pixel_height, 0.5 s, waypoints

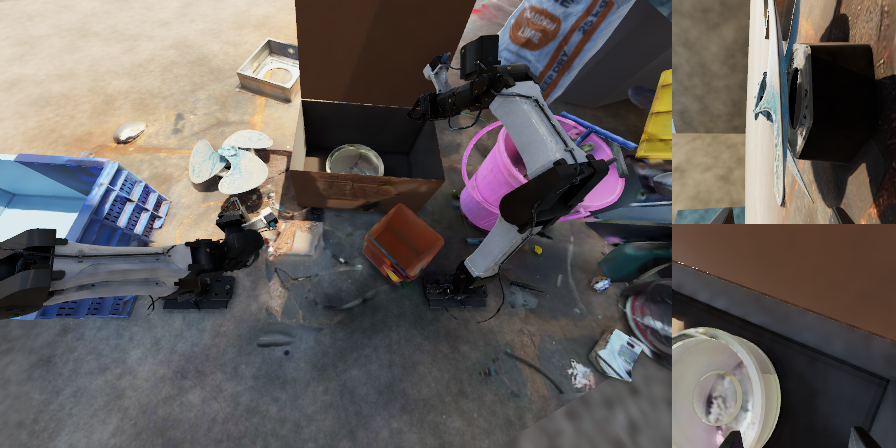R 268 455 561, -40 76 52, 90 21 39, 52. L -265 584 303, -19 16 97, 12 98 -14, 44. Camera 710, 4 92 39, 100 -5 0

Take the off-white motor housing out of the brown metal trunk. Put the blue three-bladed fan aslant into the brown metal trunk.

R403136198475521480501 L238206126500500500501
